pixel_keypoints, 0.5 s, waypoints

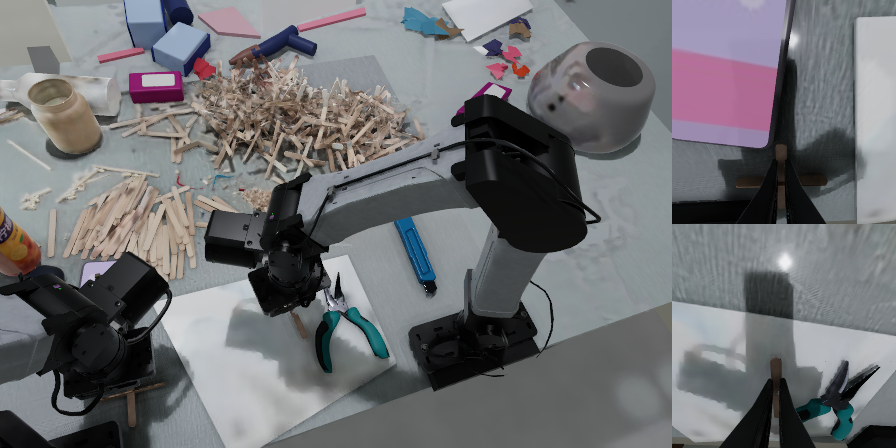R -73 120 716, -10 51 86, 89 -34 30, 9. L -291 213 645, -11 51 85, 95 -19 24, 8. Camera 703, 11 -51 -85

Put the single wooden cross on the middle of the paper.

R454570504447622505459615501 L267695505302726502287733505
